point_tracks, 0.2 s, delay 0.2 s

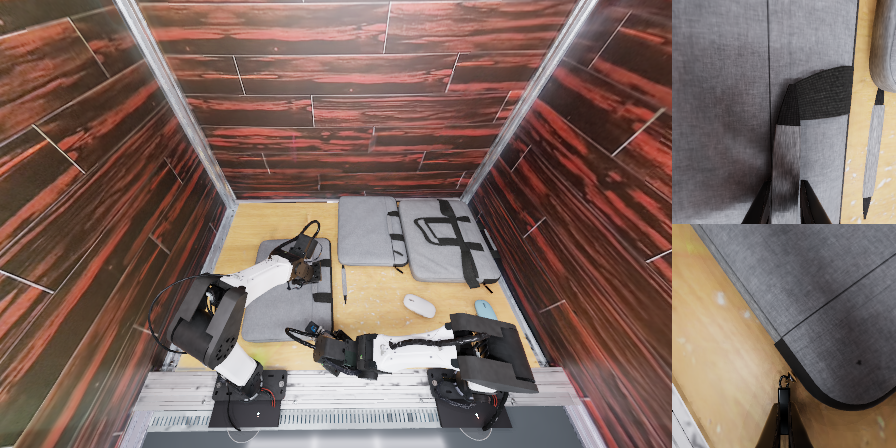R -29 388 693, -43 34 84, 54 -64 54, 8. L -81 194 813, 24 38 90, 97 -18 -18, 18. Camera 801, -1 -63 -78
0: (344.7, 354.3, 0.592)
1: (324.3, 352.6, 0.685)
2: (329.3, 344.2, 0.700)
10: (301.7, 271.0, 0.706)
11: (319.0, 276.4, 0.810)
12: (309.0, 277.8, 0.817)

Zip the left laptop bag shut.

0: (335.8, 356.3, 0.590)
1: (316.9, 351.9, 0.686)
2: (320.6, 345.7, 0.697)
10: (301.3, 271.6, 0.711)
11: (315.0, 277.0, 0.819)
12: (309.8, 277.7, 0.822)
